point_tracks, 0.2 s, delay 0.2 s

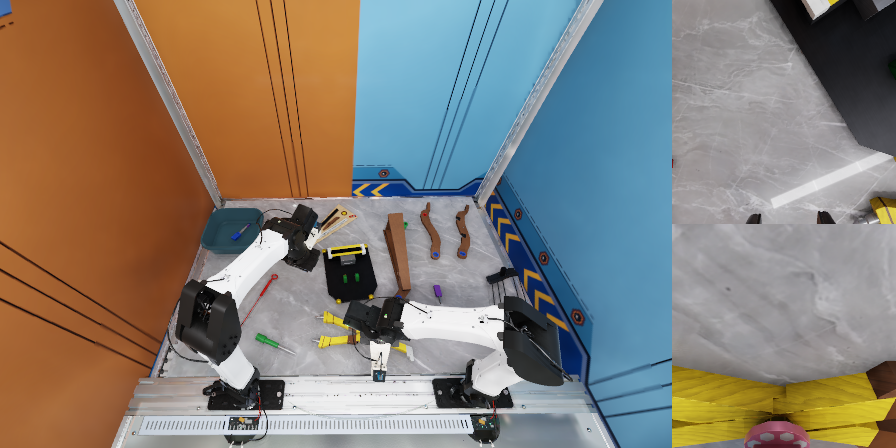R 116 323 806, 0 44 90, -100 -8 4, 21. L -93 125 857, 12 44 89, 91 32 -28, 26. Camera 876, -1 -64 -76
0: (382.0, 330.9, 0.698)
1: (382.8, 335.2, 0.805)
2: (368.7, 333.9, 0.806)
10: (296.9, 250.7, 0.750)
11: (312.8, 267.0, 0.851)
12: (299.8, 261.7, 0.864)

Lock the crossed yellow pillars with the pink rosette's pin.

0: (381.2, 331.4, 0.701)
1: (379.0, 335.4, 0.809)
2: (372.1, 334.8, 0.810)
10: (296.8, 250.7, 0.750)
11: (312.8, 266.9, 0.851)
12: (299.9, 261.7, 0.864)
